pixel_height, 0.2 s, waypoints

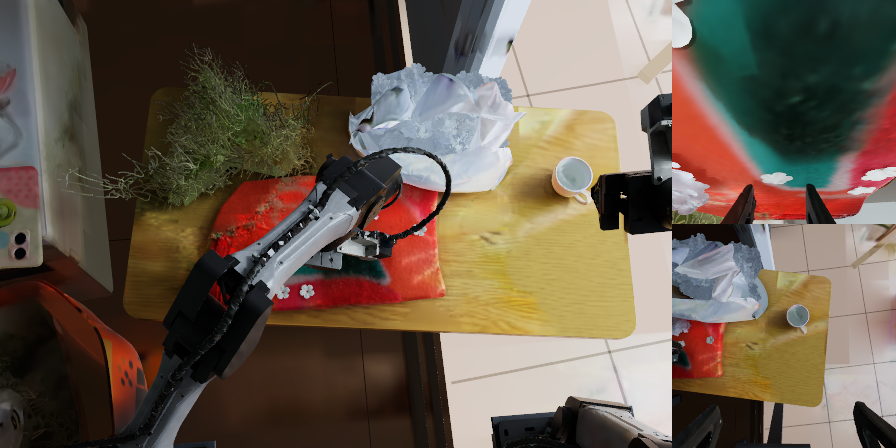R 357 810 303, -6 87 48, 99 1 10, 93. L -50 1090 310, -35 94 0, -7 -2 -100, 36. Camera 1124, 0 95 31, 100 0 0

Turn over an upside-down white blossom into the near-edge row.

R637190314 L305248031501500499499
